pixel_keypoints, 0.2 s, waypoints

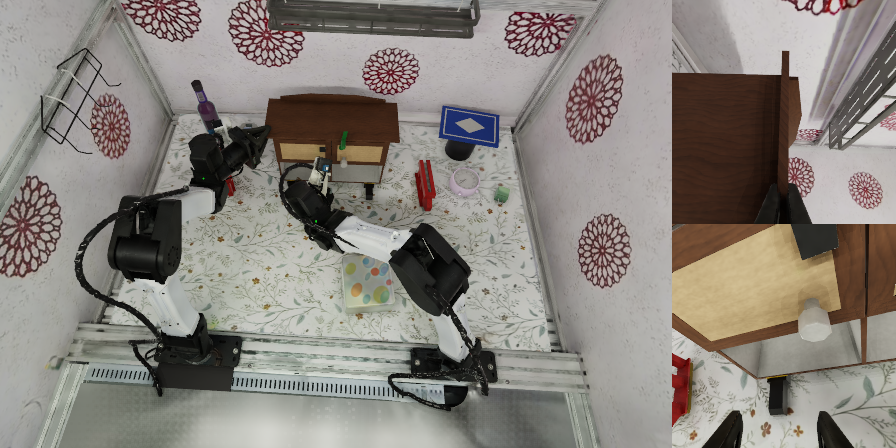R -77 -104 963, -18 -58 79, 91 20 36, 46. L -177 -237 932, 65 -66 37, 2 -47 -88, 6. Camera 935, 1 -46 -89

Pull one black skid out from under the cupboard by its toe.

R477479500458435499484445501 L403394467438353485438361478
